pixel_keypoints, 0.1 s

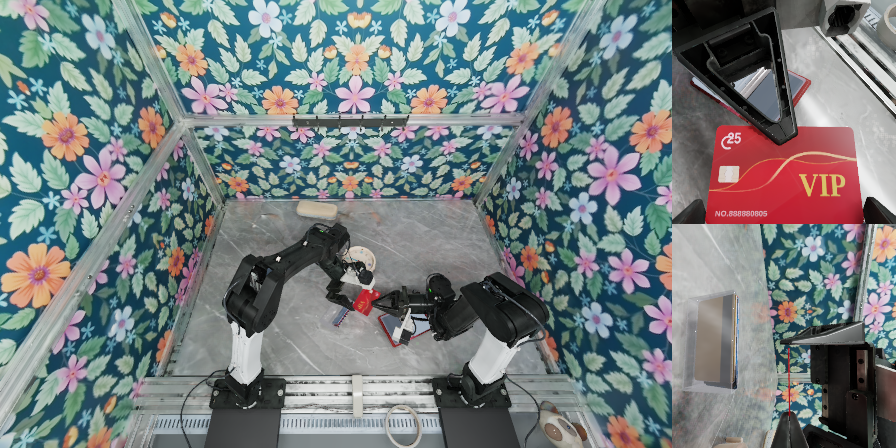R 121 239 818, -100 3 8, -8 -67 -74, 0. L 68 215 834, 62 73 27, -53 65 -54, 94. Camera 911, 0 -62 -78

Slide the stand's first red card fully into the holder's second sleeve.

R581619500540620496540617504 L498566498512631495532583500
